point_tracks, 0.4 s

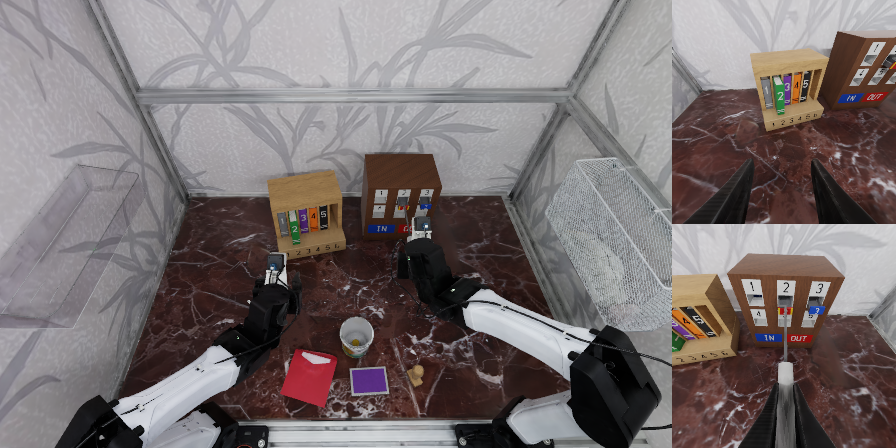R 189 59 861, 0 -40 92, 100 -3 -1, 16. L -122 126 830, 7 -50 87, 100 6 -4, 57. Camera 889, 0 -64 -77
0: (424.0, 273.9, 0.751)
1: (405.4, 248.3, 0.861)
2: (419.8, 247.9, 0.861)
10: (273.2, 313.0, 0.726)
11: (300.5, 277.8, 0.828)
12: (268.6, 275.7, 0.832)

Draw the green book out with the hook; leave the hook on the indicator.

0: (425.5, 284.5, 0.739)
1: (410.9, 257.5, 0.850)
2: (419.3, 257.1, 0.849)
10: (273.2, 313.1, 0.726)
11: (300.5, 278.0, 0.828)
12: (268.5, 275.8, 0.832)
